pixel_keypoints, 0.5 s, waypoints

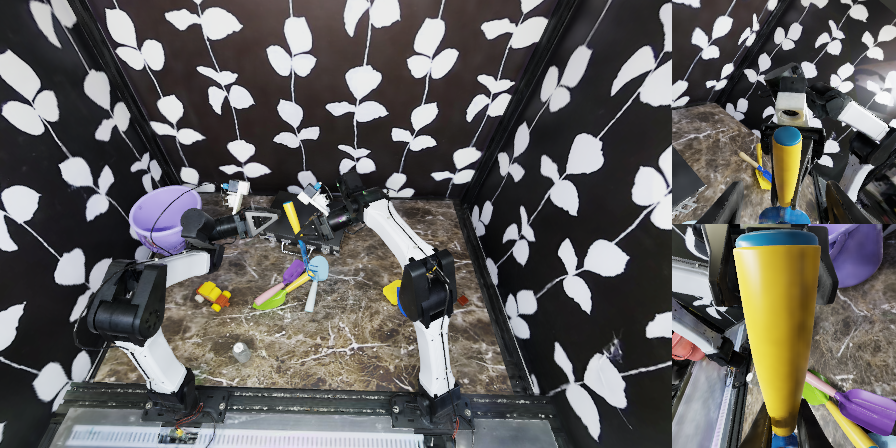R -94 29 798, -92 37 14, 4 -25 97, 18. L -162 -22 782, 97 -24 4, 9 22 -97, 60. Camera 875, 2 -64 -77

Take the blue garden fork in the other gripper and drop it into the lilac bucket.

R506491501465518512465515490 L410499501454487507455479497
